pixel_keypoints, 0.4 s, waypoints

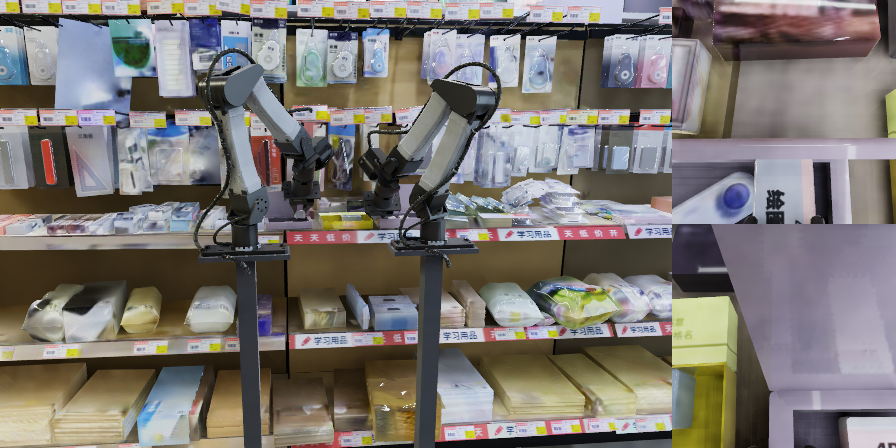R 122 -22 1494, -7 50 86, 100 -2 9, 20. L -104 -39 1466, -12 64 76, 98 -2 18, 24. Camera 329, 0 -98 -22

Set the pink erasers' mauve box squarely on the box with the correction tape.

R548455500536489500546489500 L467439501470483500458483501
